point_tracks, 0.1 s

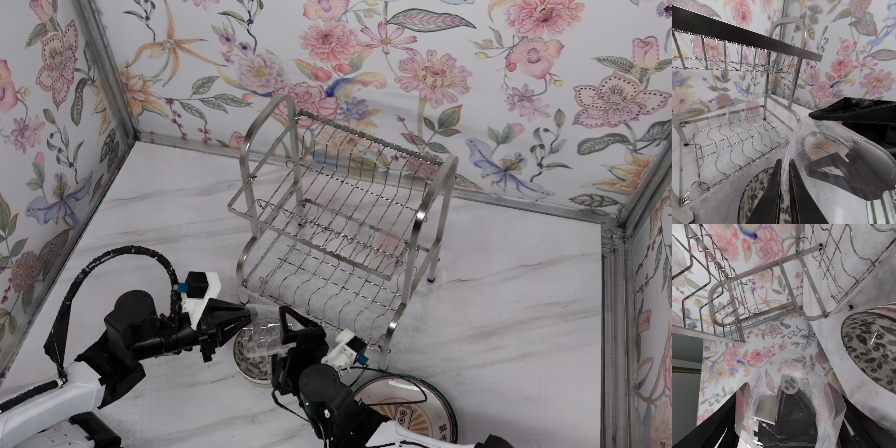R -87 170 1096, -44 -64 62, -22 75 62, 75. L -142 147 1110, 94 -21 25, 33 64 -69, 8. Camera 1204, 0 -59 -80
0: (313.4, 388.0, 1.021)
1: (287.0, 309.1, 1.067)
2: (277.2, 347.9, 1.126)
10: (175.5, 332.7, 1.080)
11: (251.2, 320.3, 1.101)
12: (247.1, 307.9, 1.120)

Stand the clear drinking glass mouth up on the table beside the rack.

0: (313.4, 388.0, 1.021)
1: (286.7, 310.2, 1.068)
2: (277.5, 346.9, 1.124)
10: (175.3, 332.7, 1.079)
11: (250.7, 319.4, 1.101)
12: (247.4, 309.2, 1.116)
